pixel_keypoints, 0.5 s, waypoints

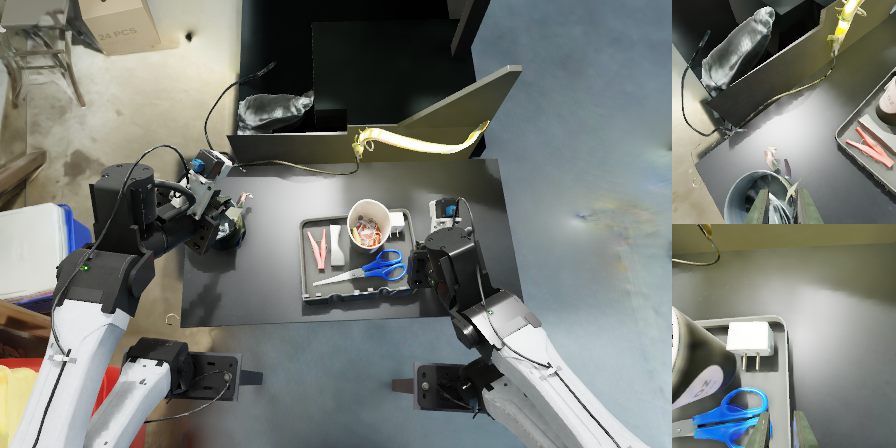R 154 40 820, -15 -37 92, 99 -2 15, 16. L -180 -38 728, 42 -38 82, 79 60 -13, 19. Camera 876, 1 -32 -95

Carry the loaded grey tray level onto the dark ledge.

R608593525573543521596540520 L453583631469520623450522618
